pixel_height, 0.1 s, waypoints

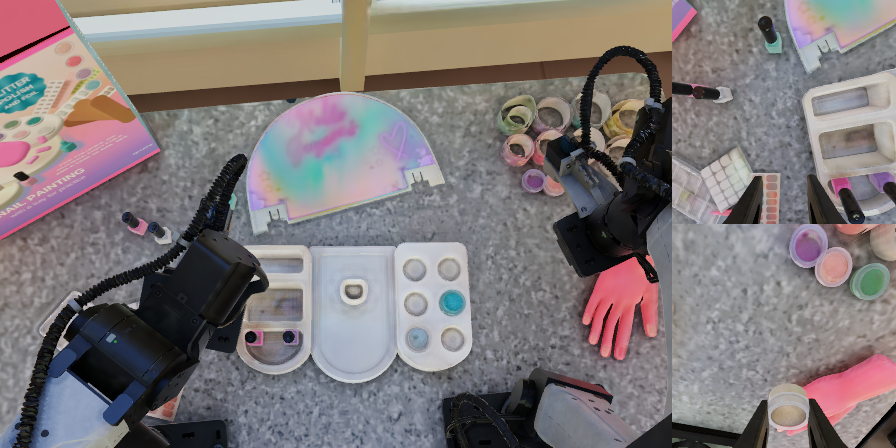R 290 726 167, 1 100 6, 91 -4 41, 27. L -146 707 108, -2 92 40, 97 11 -20, 31. Camera 815, 0 97 25, 100 0 0

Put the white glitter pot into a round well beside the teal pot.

R547267100504531503495 L203260115489544505505
